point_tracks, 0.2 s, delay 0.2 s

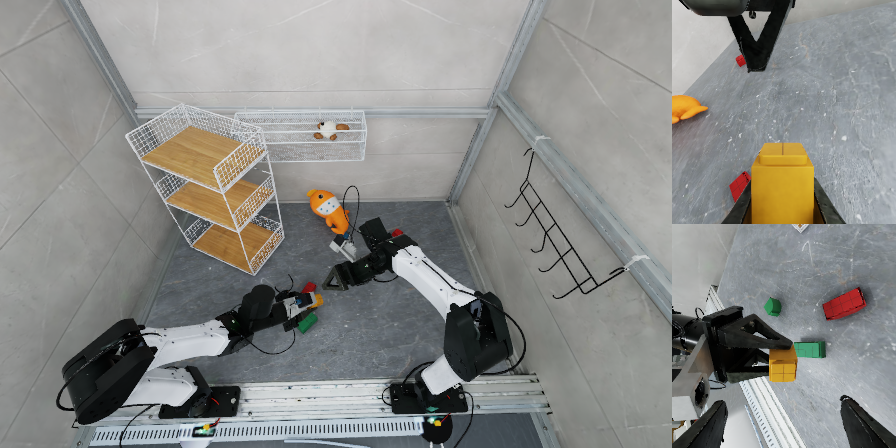R -5 168 797, -76 48 43, 52 5 85, 78. L -73 230 832, 77 -8 63, 35 88 -32, 32. Camera 904, 0 -65 -76
0: (369.2, 266.1, 0.745)
1: (324.6, 286.4, 0.755)
2: (343.0, 281.9, 0.839)
10: (273.5, 314.7, 0.757)
11: (313.8, 311.8, 0.824)
12: (308.0, 294.4, 0.841)

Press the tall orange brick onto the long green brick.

0: (363.1, 268.9, 0.754)
1: (318.6, 288.6, 0.761)
2: (336.8, 284.6, 0.845)
10: (271.8, 309.5, 0.750)
11: (310.8, 300.2, 0.823)
12: (308.4, 293.5, 0.828)
